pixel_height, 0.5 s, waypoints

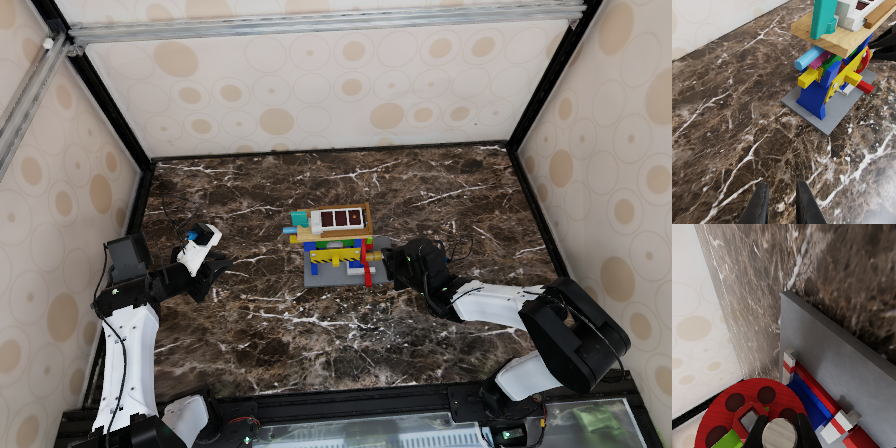R 123 853 460, -41 57 71, 7 80 -60, 15. L -233 726 376, 59 53 61, 72 0 -69, 19. Camera 927, 0 84 54, 100 0 0

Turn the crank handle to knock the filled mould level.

R381243095508497506498 L223261201500500500499
